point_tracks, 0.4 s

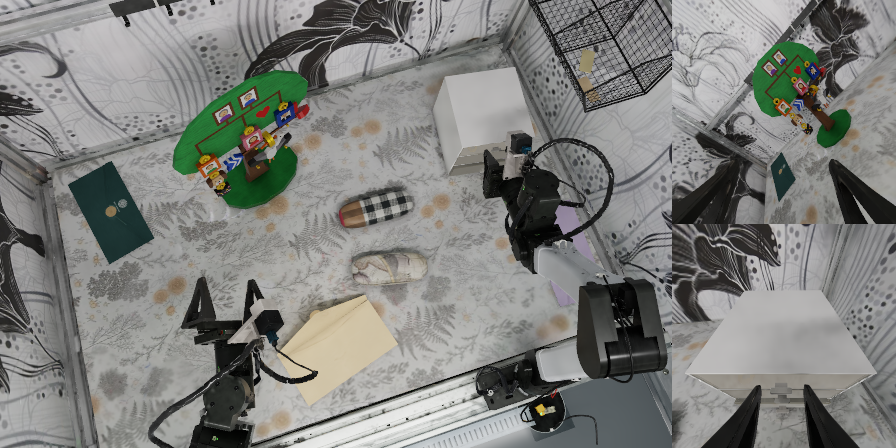R 334 -142 1074, -14 -78 61, 99 -13 5, 44. L -177 103 854, -13 -95 29, 69 12 71, 91. Camera 1112, 0 -28 -96
0: (518.9, 198.4, 1.000)
1: (483.2, 156.9, 1.072)
2: (513.5, 152.9, 1.076)
10: (233.2, 362.4, 0.819)
11: (255.0, 288.3, 0.893)
12: (197.8, 286.0, 0.814)

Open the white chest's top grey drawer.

0: (520.1, 202.4, 0.996)
1: (494.4, 159.1, 1.069)
2: (503.9, 157.8, 1.070)
10: (233.2, 362.4, 0.819)
11: (255.1, 288.4, 0.894)
12: (197.6, 286.0, 0.814)
